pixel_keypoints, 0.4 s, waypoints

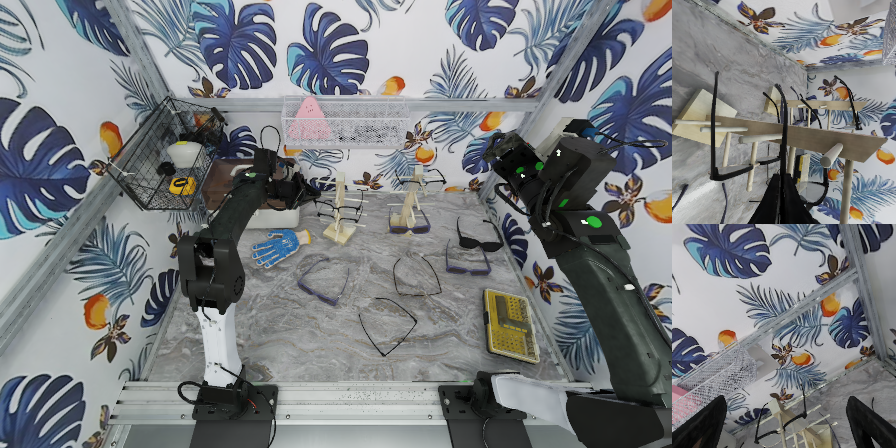R 374 -161 556, 12 -70 71, 83 46 32, 92. L -60 -92 798, 81 4 59, 51 -56 -65, 4. Camera 794, 0 -62 -78

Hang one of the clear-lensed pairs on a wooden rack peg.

R694438500 L447450521483456525481462516
